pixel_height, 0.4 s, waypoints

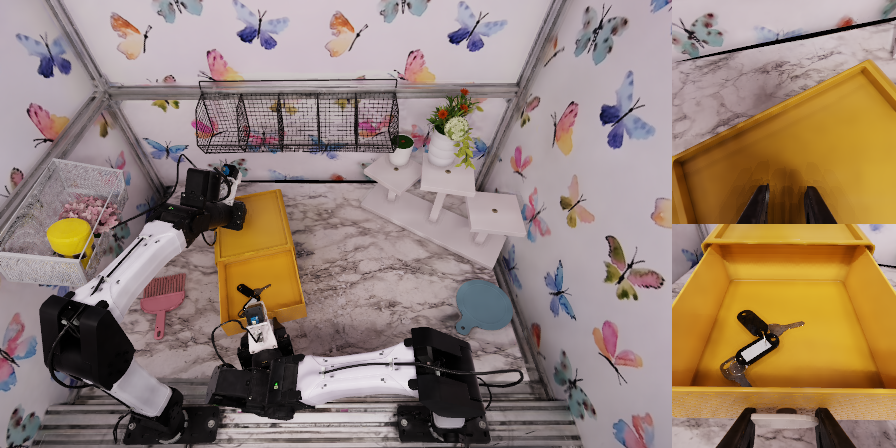R -152 702 275, -22 44 87, 97 -1 26, 37. L -252 657 564, 17 70 70, 97 1 -25, 21. Camera 893, 0 78 62, 100 0 0

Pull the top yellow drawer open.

R270331189498498500495 L239221211489500503499
